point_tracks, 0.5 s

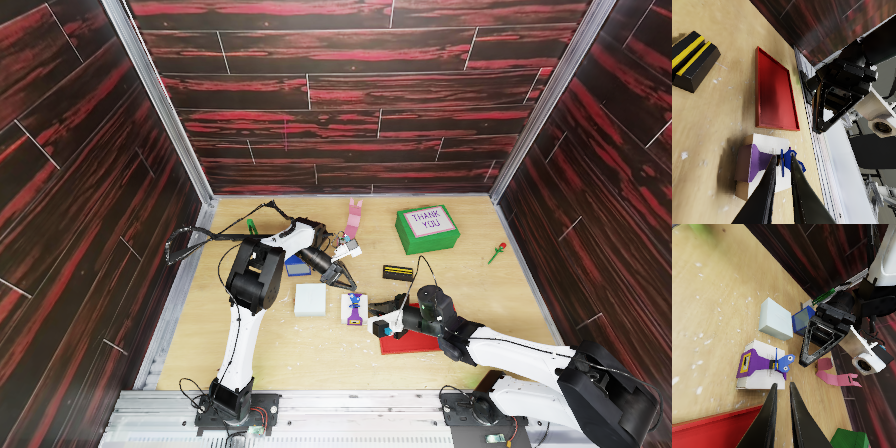R 100 227 811, -81 -6 59, 0 -100 -9, 15. L 47 179 872, 79 61 -1, -8 9 -99, 17. Camera 883, -1 -64 -77
0: (416.5, 319.3, 0.741)
1: (373.3, 314.8, 0.813)
2: (373.5, 302.2, 0.810)
10: (319.3, 260.7, 0.873)
11: (352.1, 288.1, 0.853)
12: (352.5, 284.2, 0.890)

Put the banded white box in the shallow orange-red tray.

0: (416.5, 319.2, 0.743)
1: (373.8, 313.9, 0.817)
2: (374.2, 301.3, 0.814)
10: (305.3, 255.7, 0.860)
11: (338.4, 283.2, 0.841)
12: (339.3, 279.4, 0.879)
